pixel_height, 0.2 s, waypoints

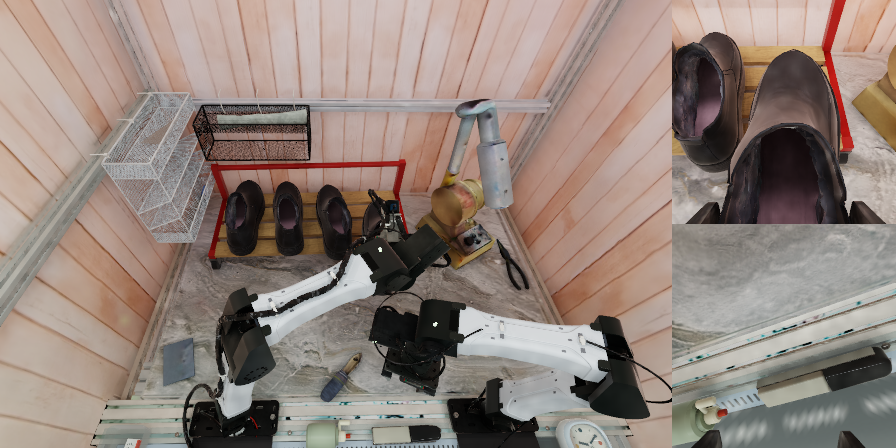R 155 739 170, -7 98 -16, 93 1 -37, 60. L 121 594 443, 1 54 84, 100 -4 1, 67. Camera 871, 1 77 64, 100 -1 0

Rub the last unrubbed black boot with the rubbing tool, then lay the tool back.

R404381132500500500499 L381237286505496503460
